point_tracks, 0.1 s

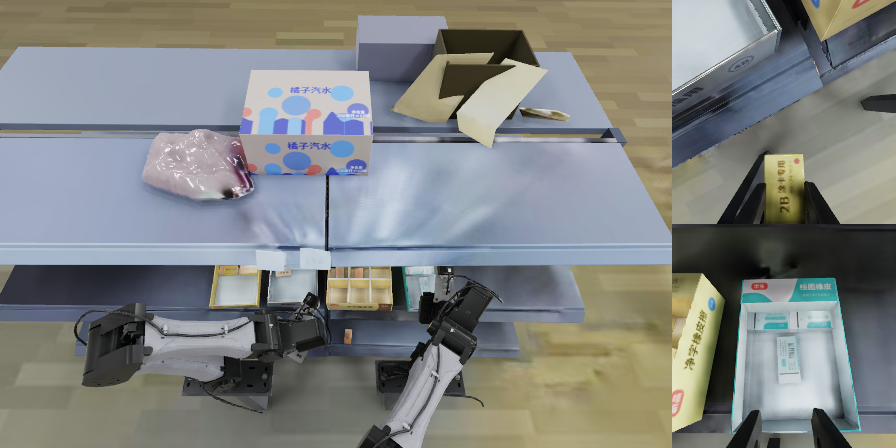R 243 180 932, -1 -21 98, 100 1 1, 34. L -93 280 930, 14 20 97, 87 44 -22, 26. Camera 971, 1 -54 -84
0: (447.5, 317.5, 0.814)
1: (422.2, 295.7, 0.932)
2: (443.9, 295.8, 0.932)
10: (285.3, 341.3, 0.814)
11: (306.5, 340.8, 0.925)
12: (290.9, 331.5, 0.935)

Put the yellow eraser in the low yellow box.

0: (447.5, 317.6, 0.815)
1: (422.2, 295.7, 0.932)
2: (443.9, 295.9, 0.932)
10: (263.5, 329.1, 0.797)
11: (283.4, 323.4, 0.913)
12: (276.5, 319.4, 0.916)
